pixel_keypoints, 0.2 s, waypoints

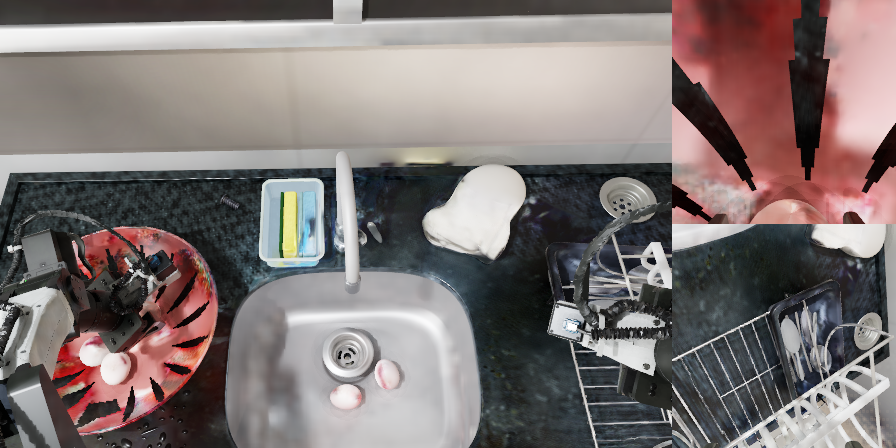R 303 113 621, 3 2 100, 24 -97 1, 56. L -286 134 941, 34 14 93, 62 71 -34, 52. Camera 912, -1 -49 -87

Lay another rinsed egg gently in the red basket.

R862704497791726497809611498 L243617452315648457291592458
